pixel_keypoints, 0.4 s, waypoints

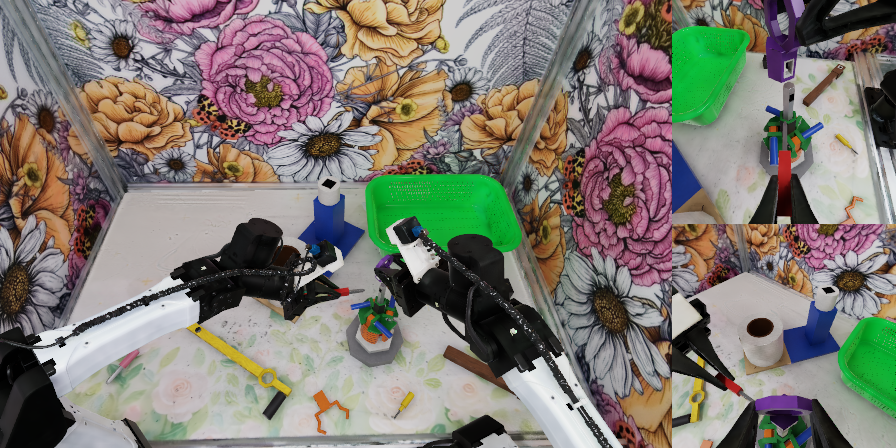R 90 72 699, -59 -24 77, 76 -50 42, 38. L -6 124 744, 85 22 49, 18 75 -64, 8. Camera 876, 0 -65 -76

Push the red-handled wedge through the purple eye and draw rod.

R607605510548574523556564500 L437587500498609503496595496
